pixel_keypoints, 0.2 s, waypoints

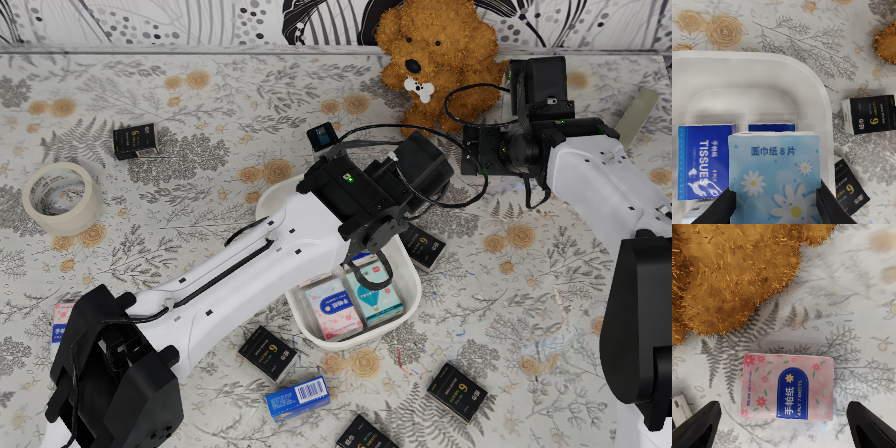R 237 -102 890, 2 -9 100, 100 2 -2, 90. L 21 -8 801, -5 -4 100, 92 -39 3, 43. Camera 808, -1 -44 -90

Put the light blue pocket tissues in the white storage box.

R683400538623398534701405533 L524525553529496544496517544
